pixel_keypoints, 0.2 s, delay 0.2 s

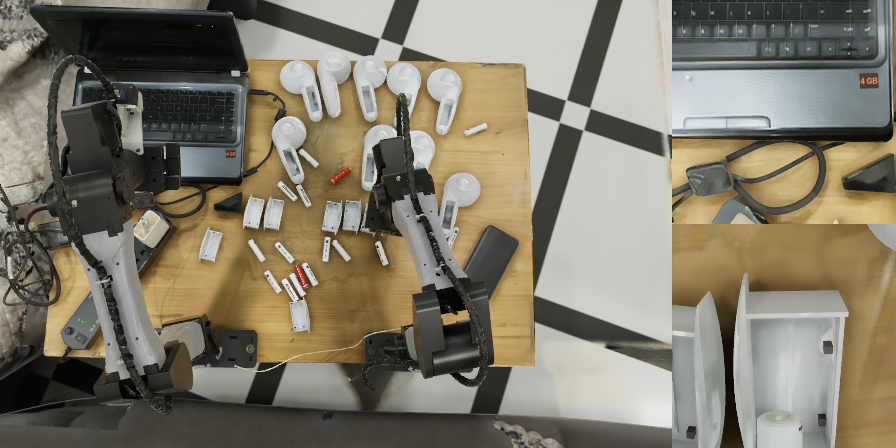R 101 2 1234, -3 22 98, 99 17 -1, 11. L -289 -102 998, -1 -29 96, 100 3 2, 93. Camera 1263, 0 -20 -98

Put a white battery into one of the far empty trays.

R563476502550498503563501502 L284426500
